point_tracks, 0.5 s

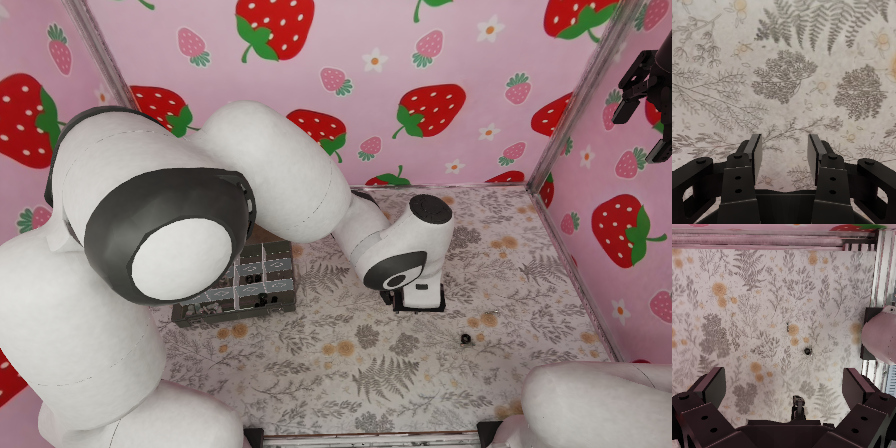R 437 -125 544, 3 64 76, 3 76 -65, 85. L 159 185 838, 3 64 77, -100 -1 5, 34. Camera 866, -2 -64 -77
0: (695.2, 56.2, 0.452)
1: (618.2, 116.8, 0.577)
2: (658.2, 161.4, 0.510)
10: (414.0, 278.4, 0.746)
11: (394.8, 306.5, 0.839)
12: (419.4, 307.1, 0.837)

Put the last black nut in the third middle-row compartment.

0: (695.5, 56.2, 0.452)
1: (618.3, 116.7, 0.577)
2: (658.3, 161.4, 0.510)
10: (481.2, 294.0, 0.743)
11: (453.9, 319.7, 0.838)
12: (478.6, 321.7, 0.833)
